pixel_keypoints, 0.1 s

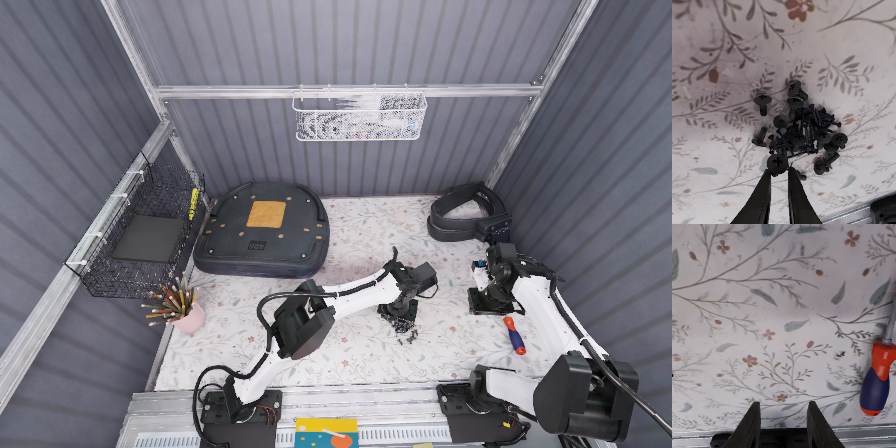R 398 242 813, 3 57 82, 100 -1 -3, 33. L 178 276 850, 15 62 77, 94 16 -31, 11. Camera 881, -1 -64 -77

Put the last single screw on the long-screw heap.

R659605497630629495651628498 L562621520570650514554644519
